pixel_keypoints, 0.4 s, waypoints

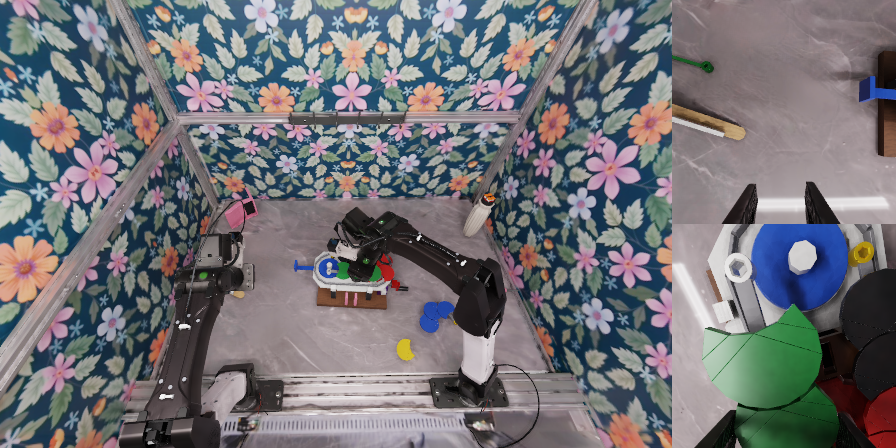R 69 144 837, -19 55 81, 38 -72 58, 59. L -253 144 759, 2 13 99, 100 -2 -1, 31. Camera 883, 0 -64 -77

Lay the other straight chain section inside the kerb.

R534543496521587498528558493 L392576503419570504398570502
